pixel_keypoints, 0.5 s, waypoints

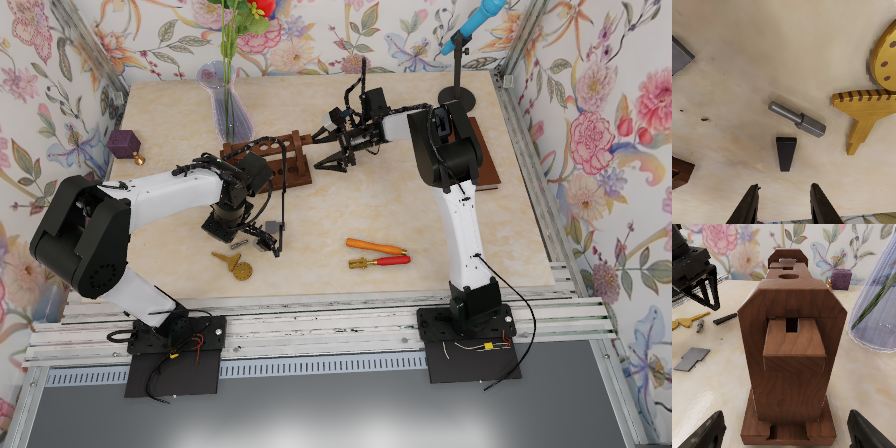R -50 -178 955, -96 29 5, -23 -86 46, 77. L -251 9 883, -29 31 91, -45 79 -41, 36. Camera 829, -1 -47 -88

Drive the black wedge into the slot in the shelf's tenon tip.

R526372500484419498476370502 L398491542387531534401501537
